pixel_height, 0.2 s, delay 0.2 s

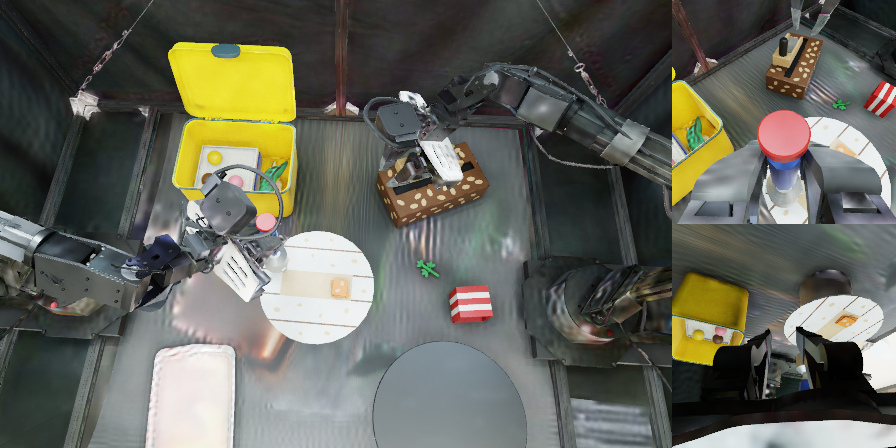R 83 633 341, -54 82 -19, 35 1 -94, 21. L -90 616 236, 62 60 51, 65 -3 -76, 22. Camera 871, 0 93 37, 100 0 0

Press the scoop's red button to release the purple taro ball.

R369190266492499519488 L287249258500508496485
